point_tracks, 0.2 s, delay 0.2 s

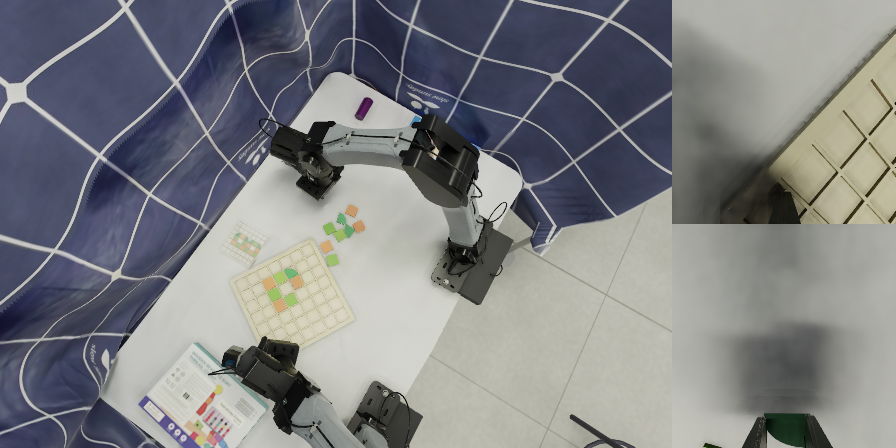R -37 -88 993, -2 24 97, 60 -77 20, 23. L -144 286 911, -33 -9 94, 24 -97 -1, 0. Camera 974, 0 -26 -97
0: (320.1, 169.9, 0.877)
1: (315.7, 194.7, 0.989)
2: (326.4, 181.4, 0.997)
10: (282.5, 375.0, 0.798)
11: (272.8, 347.0, 0.910)
12: (270.6, 355.6, 0.911)

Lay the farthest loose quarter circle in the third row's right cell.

0: (315.1, 190.2, 0.844)
1: (311.8, 213.5, 0.956)
2: (318.2, 199.5, 0.965)
10: (284.7, 376.8, 0.803)
11: (276.0, 349.7, 0.917)
12: (273.9, 358.3, 0.917)
